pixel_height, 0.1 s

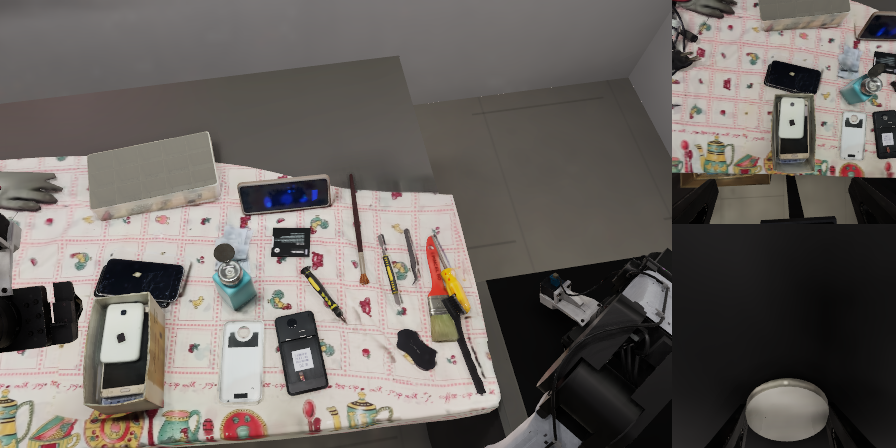R 414 944 274, -1 100 -2, 77 3 63, 55. L -360 654 234, -4 89 45, 99 -1 12, 95. Camera 958, 0 88 47, 100 0 0

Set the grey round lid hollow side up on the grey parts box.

R596338067501500499494
